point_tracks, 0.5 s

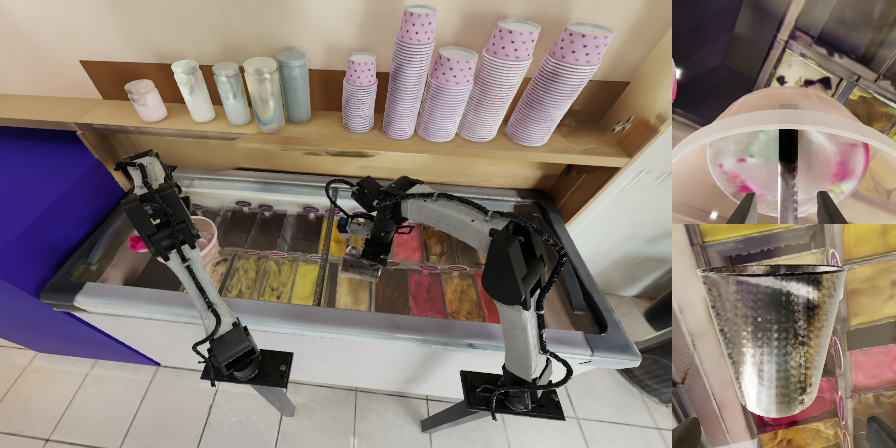R 106 75 790, -9 56 82, 27 -78 56, 94. L -480 7 883, -3 64 77, 93 -25 25, 35. Camera 783, 0 -65 -76
0: (383.8, 226.9, 0.691)
1: (369.8, 268.3, 0.758)
2: (377.8, 234.4, 0.822)
10: (166.2, 198.9, 0.791)
11: (191.9, 224.0, 0.890)
12: (173.2, 228.4, 0.876)

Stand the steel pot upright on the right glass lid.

0: (374.8, 234.7, 0.735)
1: (365.1, 275.3, 0.795)
2: (372.7, 243.2, 0.863)
10: (172.5, 209.2, 0.832)
11: (197.4, 234.2, 0.923)
12: (179.6, 238.9, 0.910)
